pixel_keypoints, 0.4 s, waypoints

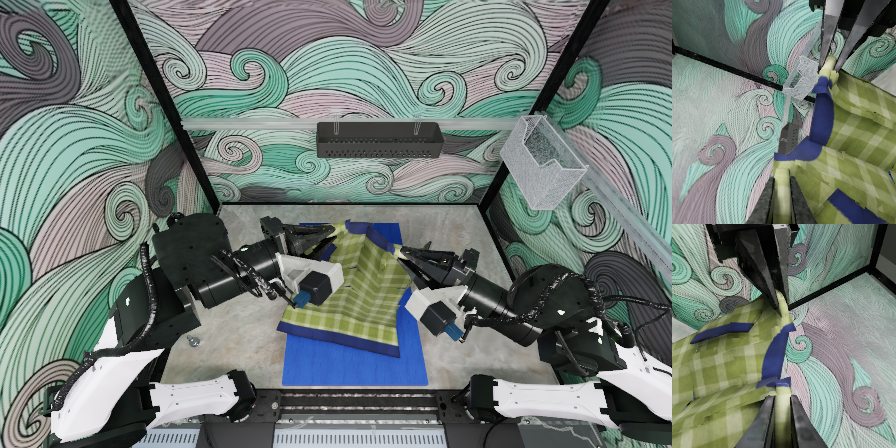R 109 50 454, -82 -47 31, 29 -83 -48, 11. L -13 15 450, 84 -35 41, 14 87 47, 11. Camera 899, 0 -65 -76

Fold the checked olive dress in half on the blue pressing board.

R674617396592538374601523380 L388585381471519371467503375
